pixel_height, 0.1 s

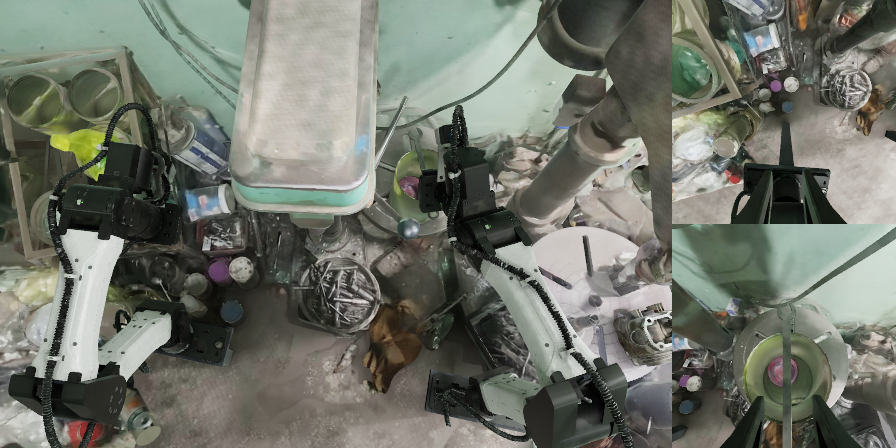R 182 832 404, -12 67 73, 99 2 15, 36. L -303 845 304, 3 97 24, 99 0 -12, 23. Camera 1041, 0 94 34, 100 0 0

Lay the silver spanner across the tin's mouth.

R435177205500500500499 L166227196500500500501
